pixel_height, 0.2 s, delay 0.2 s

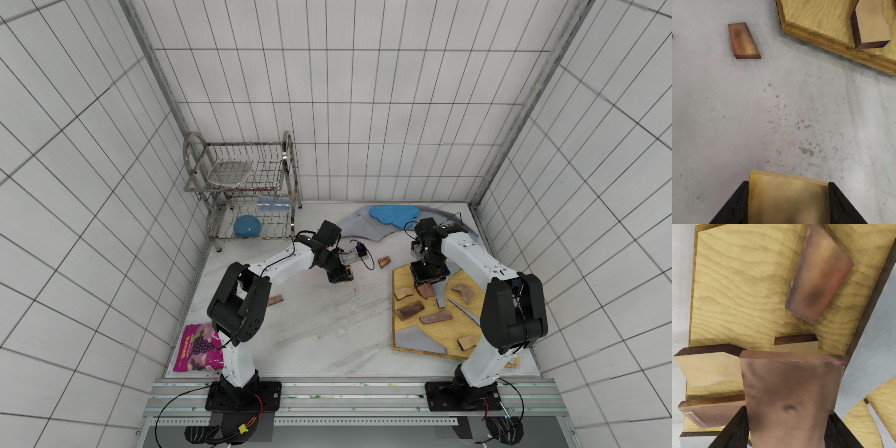R 285 802 417, 1 100 -3, 98 -1 21, 45. L 43 804 456, 57 81 11, 23 -4 -97, 52. Camera 892, 0 77 64, 100 0 0

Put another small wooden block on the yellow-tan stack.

R462275100504491502455 L384266100506494496459
